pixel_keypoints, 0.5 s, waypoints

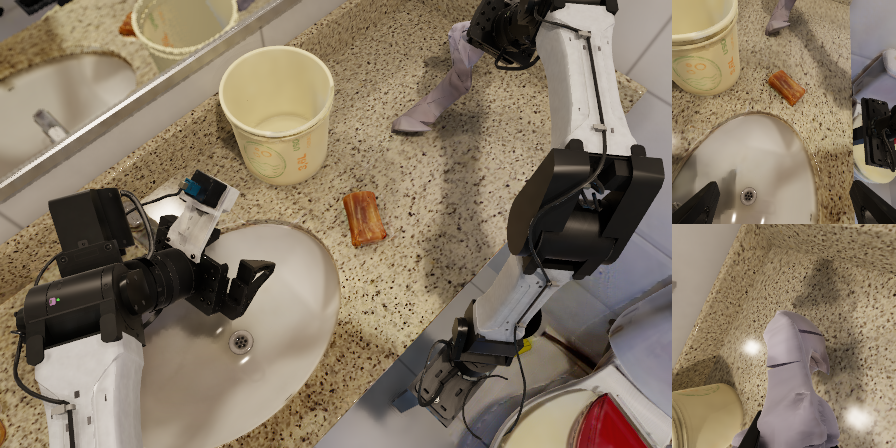R 230 -294 741, -17 -22 96, 89 38 25, 30. L -124 36 591, 52 -19 83, 81 43 -40, 94. Camera 796, 0 -43 -90

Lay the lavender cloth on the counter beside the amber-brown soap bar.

R752344690687315632698337647 L325582500438575498372511501
